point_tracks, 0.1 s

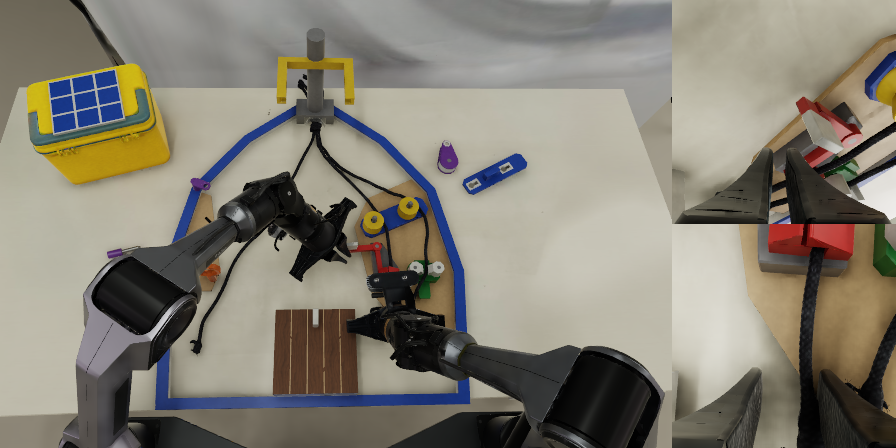R 97 169 847, -5 5 100, 100 -3 5, 29. L 11 56 851, 49 45 75, 59 -80 9, 6. Camera 857, 5 -42 -90
0: (401.3, 328.1, 0.727)
1: (375.5, 317.0, 0.846)
2: (402.0, 315.9, 0.848)
10: (306.9, 225.4, 0.762)
11: (346.1, 248.7, 0.853)
12: (337.8, 260.2, 0.850)

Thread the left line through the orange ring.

0: (404.1, 319.3, 0.703)
1: (376.3, 308.0, 0.822)
2: (406.5, 306.8, 0.824)
10: (291.2, 225.2, 0.744)
11: (331.6, 248.4, 0.837)
12: (319.7, 261.3, 0.836)
